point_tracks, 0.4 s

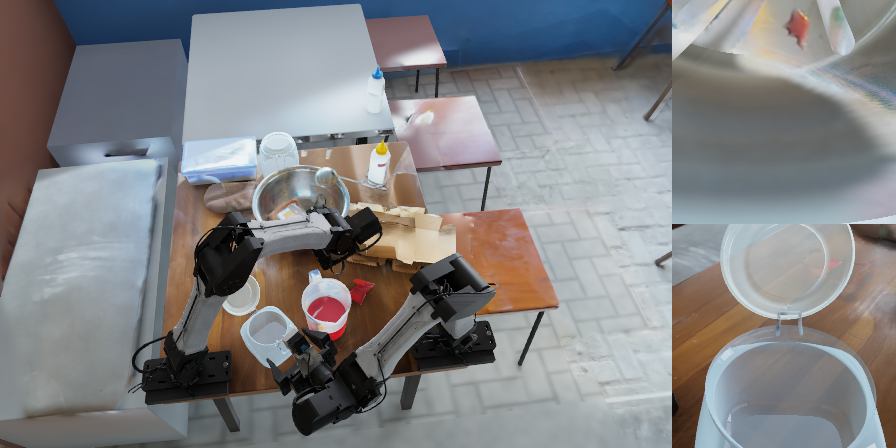R -100 262 1009, -66 -41 63, 72 -57 39, 95. L -8 74 1224, -8 18 98, 86 -49 16, 39. Camera 1111, 0 -56 -83
0: (325.6, 382.7, 0.933)
1: (267.9, 366.3, 0.987)
2: (309.1, 329.9, 1.031)
10: (336.8, 246.7, 1.106)
11: (342.6, 247.1, 1.228)
12: (322.8, 258.7, 1.219)

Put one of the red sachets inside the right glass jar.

0: (325.6, 382.7, 0.933)
1: (268.0, 366.2, 0.987)
2: (309.0, 329.9, 1.031)
10: (337.2, 246.7, 1.124)
11: (343.6, 246.9, 1.246)
12: (324.3, 257.8, 1.238)
